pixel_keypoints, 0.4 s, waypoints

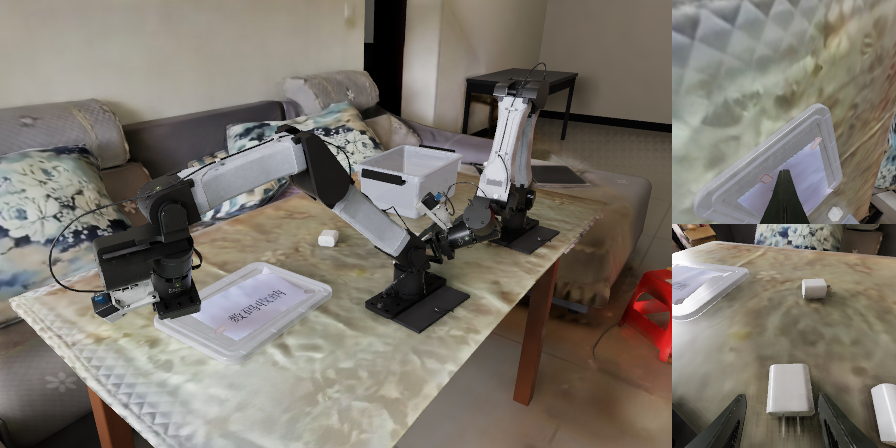R 182 57 1178, -88 29 37, 26 -35 90, 60. L -278 148 854, -25 64 73, -44 -75 50, 0. Camera 553, 0 -92 -39

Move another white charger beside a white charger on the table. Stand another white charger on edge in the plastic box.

R622524510570558508575535512
